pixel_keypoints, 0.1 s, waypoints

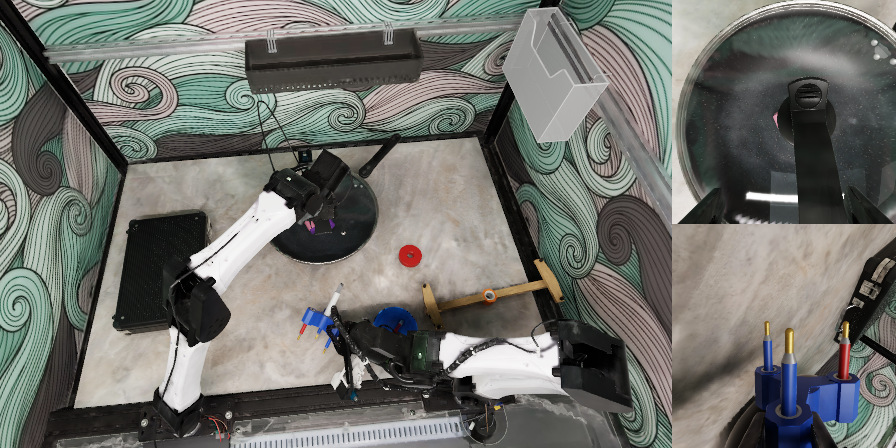R 0 233 873, -63 -5 77, -73 -31 -62, 24. L -62 -40 933, -6 0 100, 99 -9 6, 71. Camera 968, -3 -52 -86

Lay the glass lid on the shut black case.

R539683501503660492496659509 L479470505497464503461472504
